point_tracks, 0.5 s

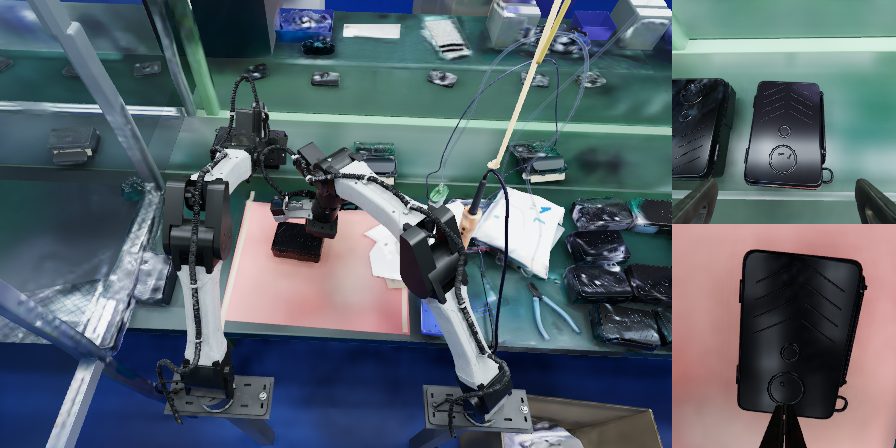R -49 23 961, -25 54 80, 5 -82 57, 2. L -192 -202 1084, 2 -27 96, 100 6 -1, 93. Camera 891, 1 -56 -83
0: (327.1, 203.9, 0.865)
1: (314.8, 237.7, 0.955)
2: (315.5, 230.0, 0.967)
10: (253.6, 152.1, 0.968)
11: (284.7, 148.6, 1.083)
12: (241.9, 146.2, 1.084)

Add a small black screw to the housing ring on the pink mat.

0: (326.8, 204.8, 0.869)
1: (314.6, 237.5, 0.960)
2: (315.3, 230.3, 0.972)
10: (253.6, 152.0, 0.968)
11: (284.8, 148.6, 1.083)
12: (241.8, 146.2, 1.084)
